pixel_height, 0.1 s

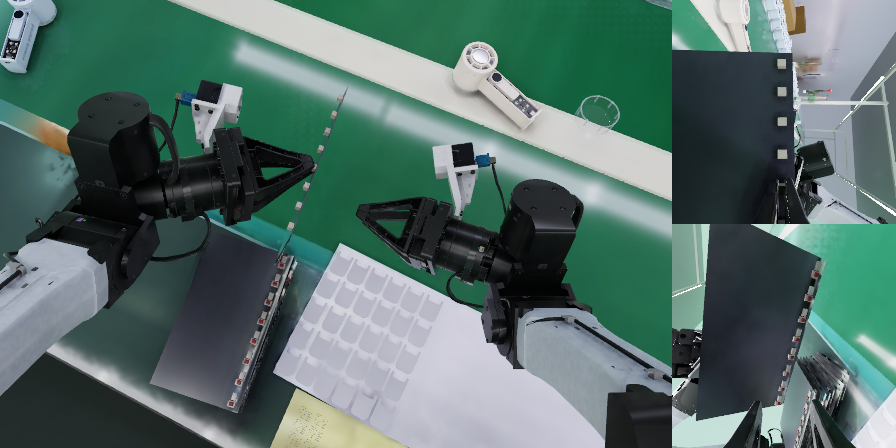R 41 552 231, -90 16 40, 23 97 12, 36. L -37 489 264, 93 21 30, 21 -98 1, 7. Camera 699, 0 93 37, 100 0 0

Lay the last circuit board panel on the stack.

R364212157493502515501 L301159242504499482493
